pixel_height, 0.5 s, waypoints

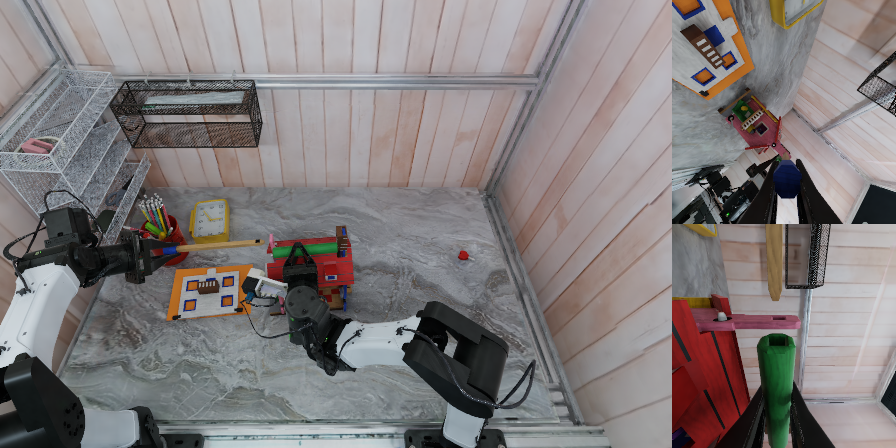R -78 645 455, -12 -1 99, 1 -100 -1, 22. L -346 641 457, 65 51 57, -7 -70 71, 19. Camera 877, 0 77 64, 100 0 0

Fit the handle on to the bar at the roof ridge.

R299246233500499500489 L172250236500500500488
